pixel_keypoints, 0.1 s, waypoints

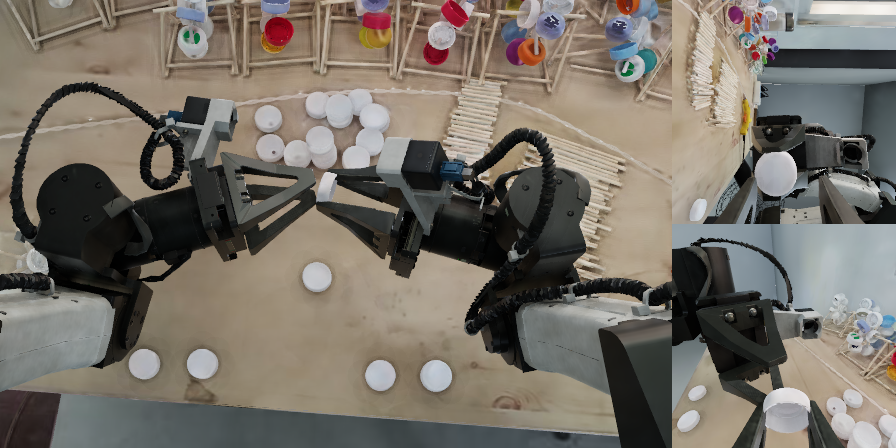R -1 -29 587, -95 -28 12, 30 -89 35, 28. L -31 -31 576, 96 -26 9, 0 -33 -94, 43. Camera 699, 0 -31 -95

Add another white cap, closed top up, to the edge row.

R626508495493485495506423491 L353489512482425511483465510
